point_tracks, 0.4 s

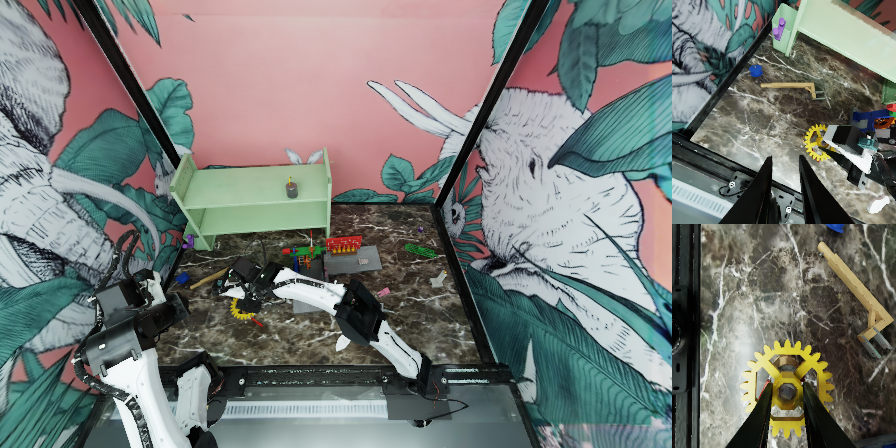R -294 253 809, -53 50 69, 8 -77 63, 28. L -412 214 657, -14 4 99, 87 -47 14, 25. Camera 891, 2 -63 -77
0: (257.1, 290.2, 0.726)
1: (243.4, 309.3, 0.794)
2: (247.9, 294.9, 0.824)
10: (153.2, 320.5, 0.538)
11: (188.1, 300.6, 0.660)
12: (171.6, 309.4, 0.654)

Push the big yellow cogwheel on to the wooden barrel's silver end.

0: (259.9, 294.0, 0.744)
1: (249.1, 312.9, 0.815)
2: (253.1, 300.0, 0.843)
10: (153.2, 320.5, 0.538)
11: (188.0, 300.8, 0.660)
12: (171.9, 309.4, 0.654)
